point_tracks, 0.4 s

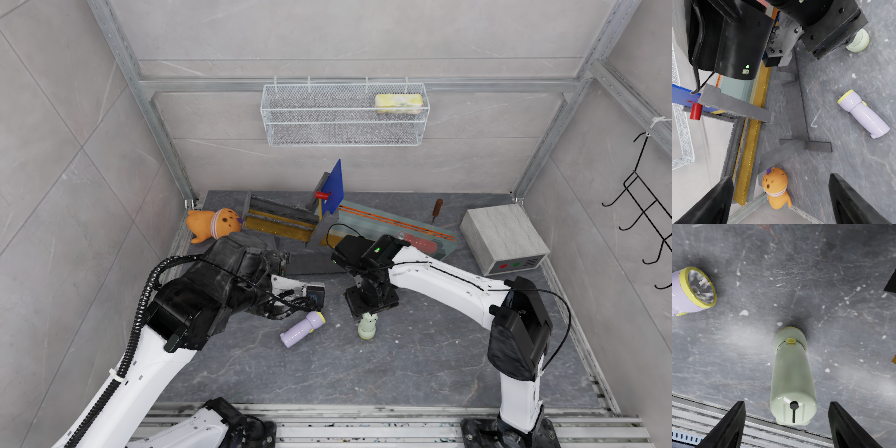R 77 206 824, -4 60 80, 94 -26 24, 61. L -97 102 661, 36 -3 93, -12 99 8, 72. Camera 896, 0 -63 -77
0: (374.4, 287.9, 0.728)
1: (352.4, 315.9, 0.814)
2: (383.4, 305.0, 0.833)
10: (247.9, 290.2, 0.549)
11: (282.8, 300.5, 0.665)
12: (287.9, 253.6, 0.658)

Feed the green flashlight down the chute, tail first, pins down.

0: (375.4, 295.7, 0.750)
1: (356.5, 323.1, 0.837)
2: (387.1, 311.7, 0.853)
10: (247.9, 290.3, 0.549)
11: (282.8, 300.6, 0.664)
12: (287.8, 253.6, 0.657)
